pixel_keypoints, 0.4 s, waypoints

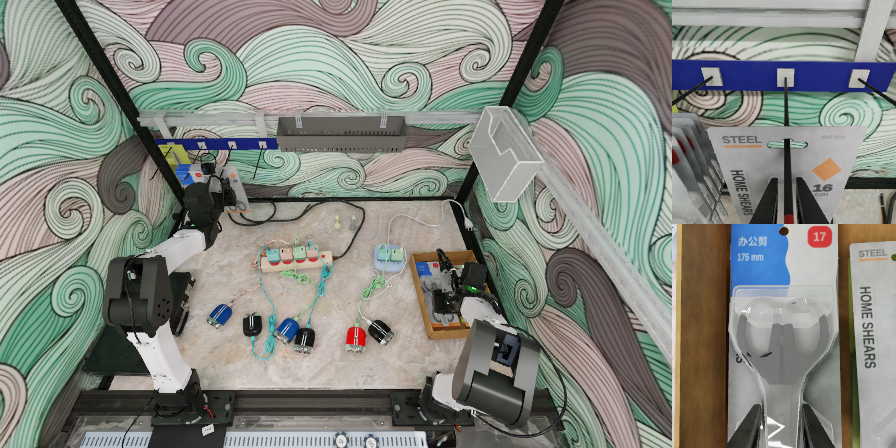R 325 238 895, -4 23 97, 100 -3 5, 29. L -360 -138 929, 0 -70 72, 100 -1 -1, 12. Camera 883, -1 -64 -77

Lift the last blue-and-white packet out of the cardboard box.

R621616500597614500610613500 L380469511395434511388434511
